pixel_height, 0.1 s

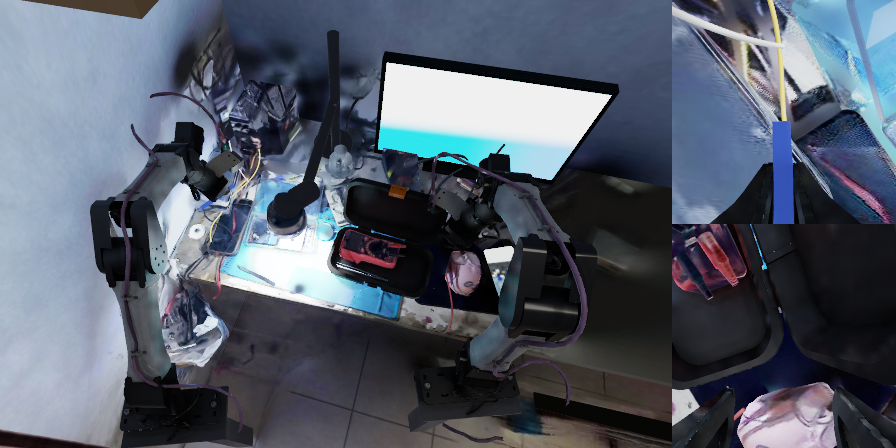R 247 809 468, -32 93 17, 61 7 79, 51. L -315 854 640, 20 92 33, 74 8 -67, 10. Camera 937, -1 85 53, 100 2 0

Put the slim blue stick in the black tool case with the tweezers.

R468229117487515500505 L226201100508514499490
